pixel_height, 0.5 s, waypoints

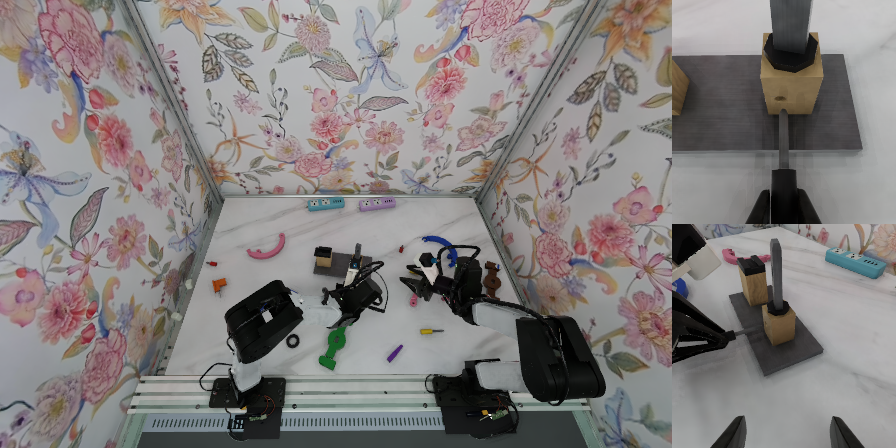R 227 782 436, -78 34 53, 56 0 83, 47. L 60 852 435, 11 63 77, 99 0 -14, 13. Camera 892, 0 77 63, 100 0 0

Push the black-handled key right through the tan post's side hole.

R407274110500500500501 L353284042500500500487
